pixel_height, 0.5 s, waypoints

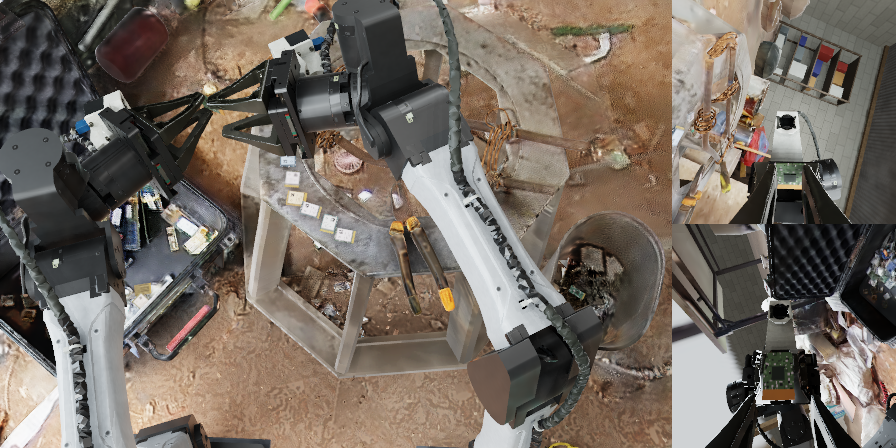R -118 610 387, -97 25 1, 24 94 -26, 41. L -151 619 402, 69 4 72, -22 -94 26, 20. Camera 1096, 0 92 39, 100 0 0

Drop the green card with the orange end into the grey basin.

R224110488502502499499 L198109477499500500497
